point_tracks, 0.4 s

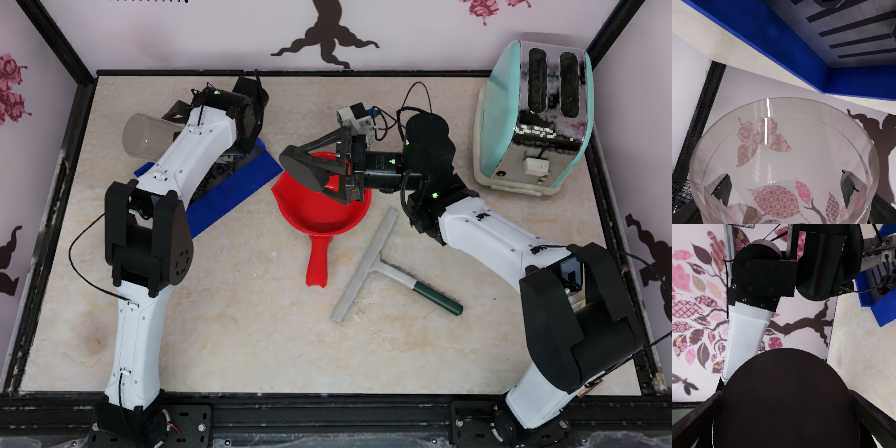R -44 -86 713, -100 -5 7, 5 36 93, 83. L -320 -153 878, -87 -4 50, -10 99 -8, 81. Camera 875, 0 -40 -92
0: (386.4, 170.8, 0.705)
1: (303.6, 150.4, 0.665)
2: (310.8, 182.6, 0.761)
10: (212.7, 139.6, 0.818)
11: (162.2, 168.9, 0.874)
12: (169.0, 116.2, 0.882)

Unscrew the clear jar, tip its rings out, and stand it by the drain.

0: (386.4, 170.8, 0.705)
1: (305.2, 157.6, 0.684)
2: (309.5, 176.9, 0.742)
10: (217.2, 143.2, 0.828)
11: (161.2, 156.2, 0.870)
12: (168.2, 125.7, 0.878)
